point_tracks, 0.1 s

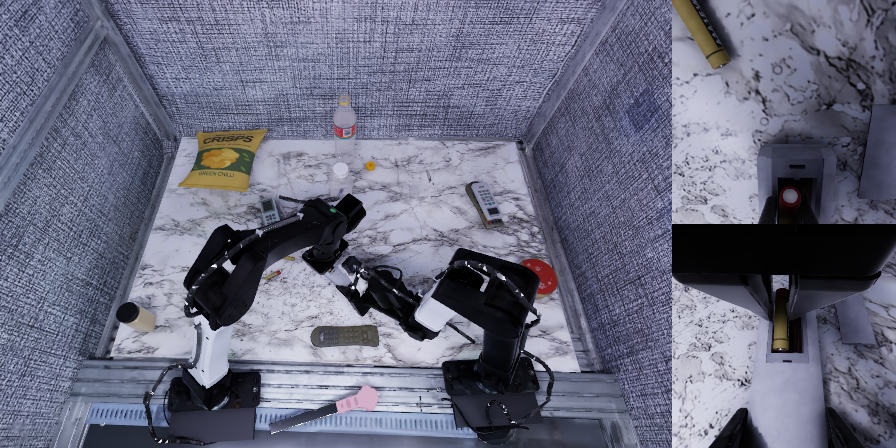R 27 148 920, -65 -21 73, 64 -66 38, 44. L -32 100 927, -8 43 90, 66 -66 37, 9. Camera 882, -3 -51 -86
0: (381.2, 298.6, 0.833)
1: (338.7, 290.6, 0.908)
2: (354.4, 272.6, 0.932)
10: (326.3, 244.9, 0.819)
11: (327.6, 258.5, 0.932)
12: (320.0, 266.4, 0.921)

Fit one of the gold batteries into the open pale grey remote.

0: (381.2, 298.5, 0.833)
1: (341.7, 287.0, 0.913)
2: (351.5, 275.8, 0.928)
10: (326.5, 245.8, 0.820)
11: (326.5, 260.6, 0.931)
12: (321.4, 266.0, 0.924)
